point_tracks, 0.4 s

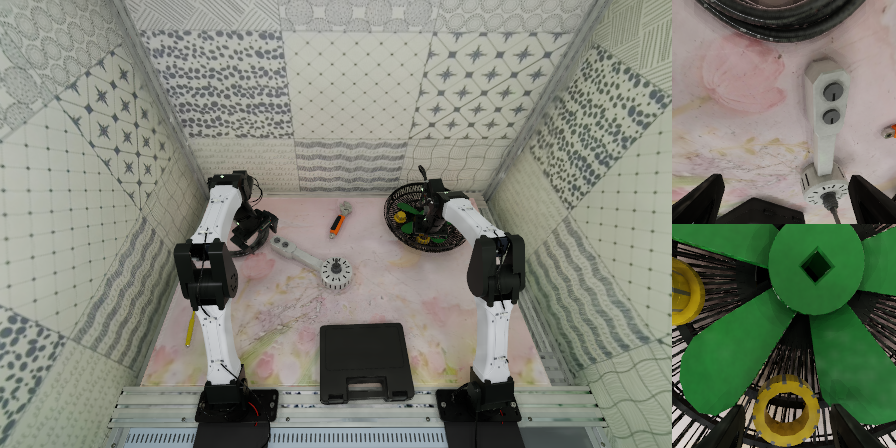R 309 36 1015, 3 39 92, 99 9 -7, 60. L -230 53 910, 20 61 77, 63 -68 37, 92. Camera 875, 1 -63 -78
0: (434.1, 220.4, 0.905)
1: (412.9, 233.3, 1.018)
2: (436.1, 235.4, 1.012)
10: (245.7, 216.9, 0.818)
11: (275.2, 228.6, 0.931)
12: (249.5, 253.7, 0.889)

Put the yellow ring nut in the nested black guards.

0: (436.0, 217.1, 0.887)
1: (413.8, 230.5, 1.000)
2: (438.2, 232.6, 0.994)
10: (245.7, 216.9, 0.818)
11: (275.2, 228.5, 0.931)
12: (249.5, 253.7, 0.889)
